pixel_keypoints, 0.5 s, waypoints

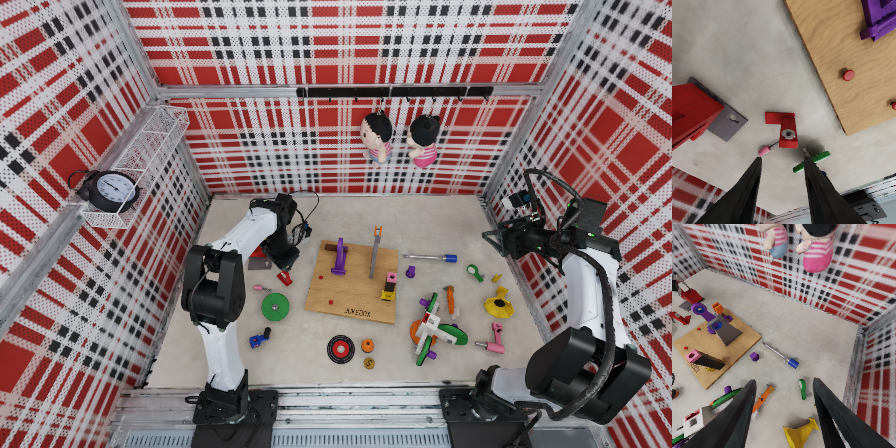R 411 18 763, -41 -18 89, 87 -38 32, 61. L -161 121 908, -1 62 78, 72 55 -42, 46. Camera 880, 0 -64 -77

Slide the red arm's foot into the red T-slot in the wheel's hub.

R707527500649519502668502498 L442526500454570499443552497
